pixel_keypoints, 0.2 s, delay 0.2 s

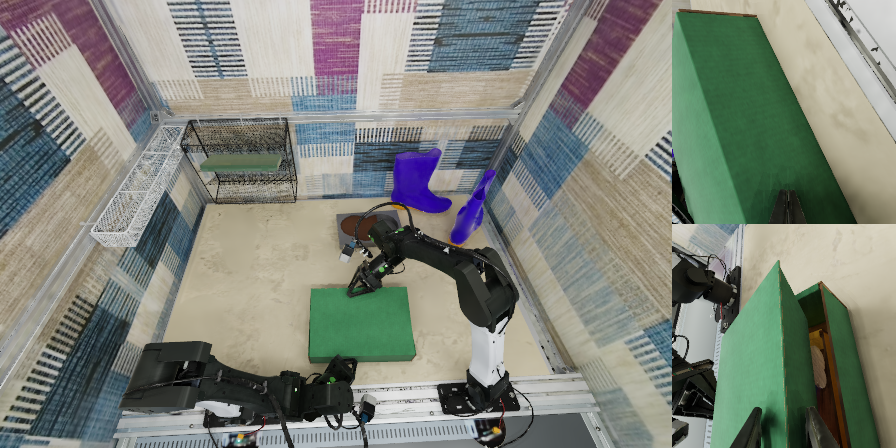R 45 195 828, -74 66 14, 4 -16 99, 27. L 46 374 760, 58 -11 81, -39 83 39, 0. Camera 878, -1 -63 -77

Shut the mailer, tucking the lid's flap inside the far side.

R546561501516610476515592523 L490746500516711500519704500
